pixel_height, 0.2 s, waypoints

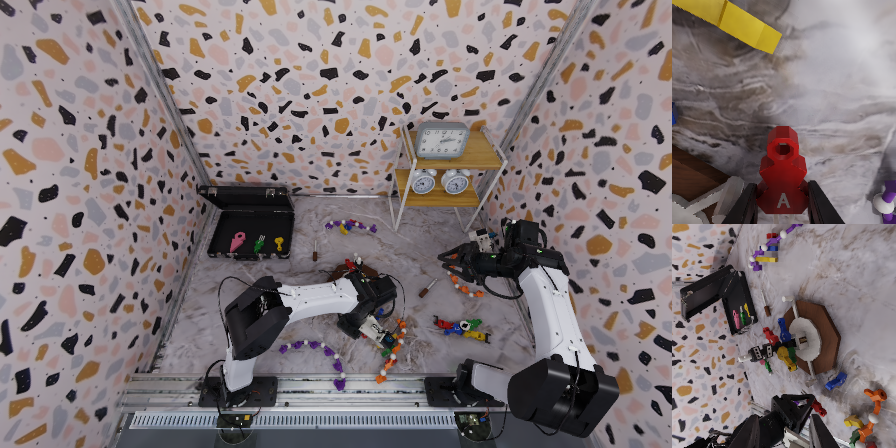R 307 636 399, -66 61 44, 54 79 -28, 29. L 74 829 289, 3 100 2, -60 4 -80, 33. Camera 879, 2 77 64, 100 -2 0

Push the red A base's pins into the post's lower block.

R440259252463521529501 L364323076503495487467
